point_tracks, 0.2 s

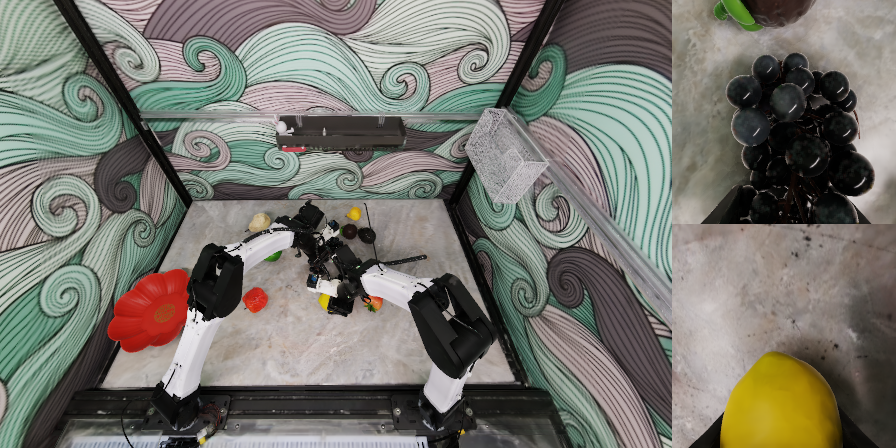R -9 244 806, -40 54 74, 22 -73 65, 61. L -53 107 923, 32 40 86, 63 59 -51, 60. Camera 799, 0 -65 -76
0: (350.0, 288.8, 0.717)
1: (330.2, 314.6, 0.780)
2: (336.1, 290.6, 0.832)
10: (307.2, 242.6, 0.819)
11: (328.1, 261.2, 0.902)
12: (314.6, 246.8, 0.943)

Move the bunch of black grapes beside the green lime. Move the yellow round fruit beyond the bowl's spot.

0: (350.0, 288.8, 0.717)
1: (330.3, 313.8, 0.782)
2: (335.9, 291.3, 0.830)
10: (306.3, 241.6, 0.813)
11: (326.6, 260.5, 0.896)
12: (313.4, 247.0, 0.935)
